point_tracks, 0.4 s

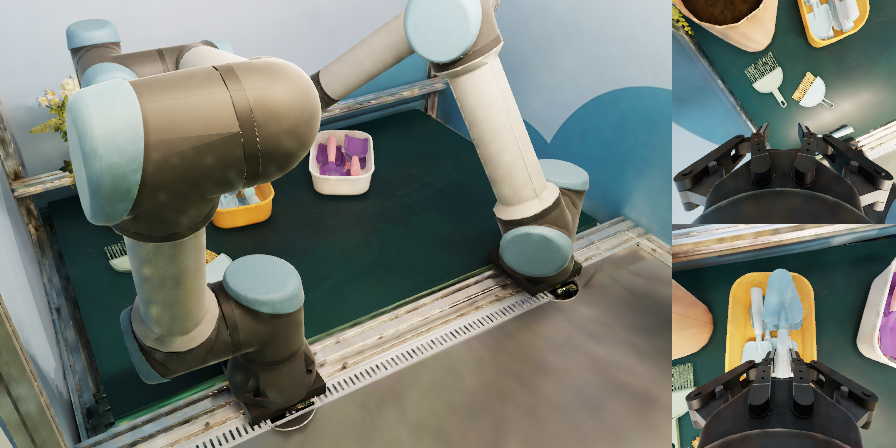R -214 -110 1386, -11 56 82, 95 -19 26, 21. L -373 -58 1072, 0 80 60, 100 1 0, 46. Camera 830, 0 -80 -59
0: (244.0, 142.6, 1.287)
1: (236.3, 178.6, 1.381)
2: (253.4, 175.7, 1.391)
10: (116.2, 132.6, 1.000)
11: (148.8, 191.9, 1.072)
12: (112.4, 191.7, 1.072)

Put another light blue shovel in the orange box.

0: (243.8, 152.9, 1.304)
1: (239.8, 187.2, 1.399)
2: (249.6, 185.4, 1.405)
